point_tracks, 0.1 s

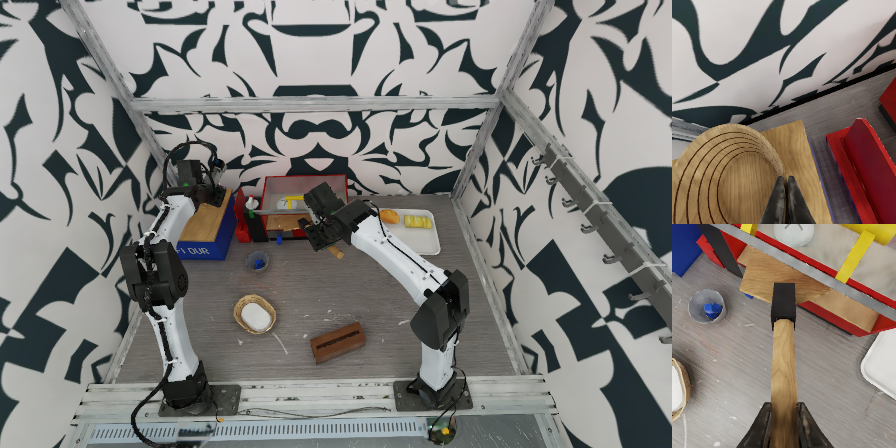R -47 35 811, -30 18 94, 84 -41 35, 19. L -412 -115 996, -1 -18 98, 92 37 8, 5. Camera 884, 0 -63 -78
0: (331.5, 229.7, 0.698)
1: (313.5, 239.3, 0.804)
2: (325.3, 233.6, 0.817)
10: (202.4, 193.6, 0.878)
11: (221.4, 192.3, 0.997)
12: (214.6, 189.6, 0.995)

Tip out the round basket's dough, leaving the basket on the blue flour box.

0: (339.4, 240.9, 0.681)
1: (323.1, 249.1, 0.789)
2: (329.2, 245.9, 0.796)
10: (202.2, 194.0, 0.877)
11: (220.9, 193.0, 0.996)
12: (215.5, 190.8, 0.995)
